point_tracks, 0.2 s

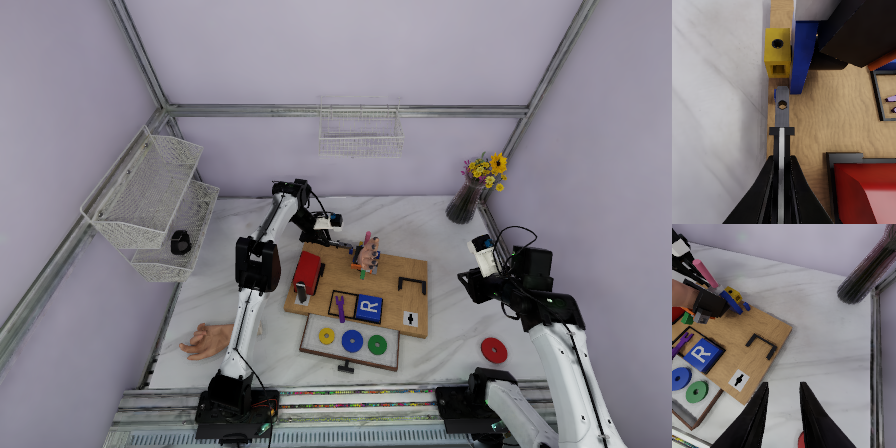R 338 132 756, -24 -8 97, 95 -25 21, 30. L -30 59 987, 59 60 53, -21 75 -62, 16. Camera 883, 1 -63 -77
0: (504.7, 288.8, 0.640)
1: (459.4, 277.9, 0.751)
2: (475.8, 272.5, 0.761)
10: (303.8, 219.6, 0.923)
11: (325.9, 245.8, 0.976)
12: (328.3, 237.3, 0.998)

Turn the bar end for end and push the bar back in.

0: (504.7, 288.8, 0.640)
1: (459.3, 277.9, 0.751)
2: (475.9, 272.4, 0.762)
10: (305.4, 219.0, 0.920)
11: (328.3, 242.7, 0.980)
12: (329.5, 238.0, 0.992)
